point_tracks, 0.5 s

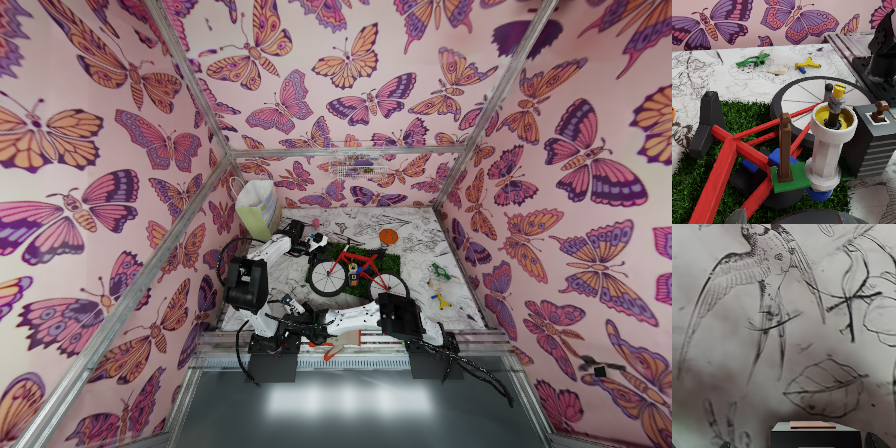R -166 366 778, -48 9 87, 70 -56 45, 58. L -18 129 783, 96 25 8, -15 76 -63, 41. Camera 883, -2 -64 -77
0: (305.9, 323.1, 0.674)
1: (288.2, 319.8, 0.761)
2: (303.2, 305.3, 0.796)
10: (303.6, 248.0, 0.773)
11: (330.6, 261.5, 0.764)
12: (332.9, 248.8, 0.803)

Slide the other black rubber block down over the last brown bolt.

0: (306.4, 322.9, 0.676)
1: (289.0, 318.8, 0.765)
2: (304.2, 304.5, 0.798)
10: (303.6, 248.0, 0.773)
11: (330.6, 261.4, 0.764)
12: (332.9, 248.9, 0.802)
